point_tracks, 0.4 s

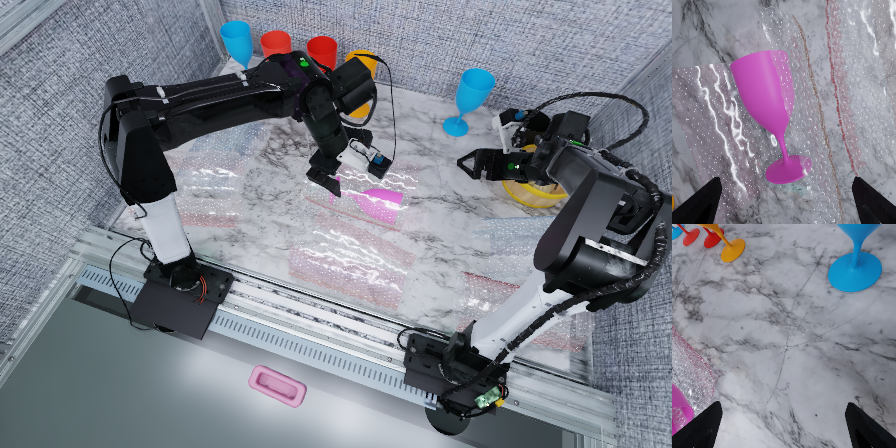R 335 -148 748, -43 -24 87, 90 -9 42, 89. L 28 -104 659, 34 47 82, -57 79 -23, 92. Camera 710, 0 -44 -90
0: (523.1, 166.2, 0.643)
1: (458.7, 162.7, 0.725)
2: (491.1, 162.4, 0.771)
10: (329.5, 135.1, 0.561)
11: (334.4, 195.4, 0.647)
12: (363.8, 155.5, 0.672)

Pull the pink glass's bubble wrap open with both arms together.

0: (533.4, 157.7, 0.616)
1: (467.8, 148.0, 0.699)
2: (503.5, 149.5, 0.740)
10: (364.7, 131.9, 0.576)
11: (363.2, 188.7, 0.669)
12: (384.6, 147.2, 0.696)
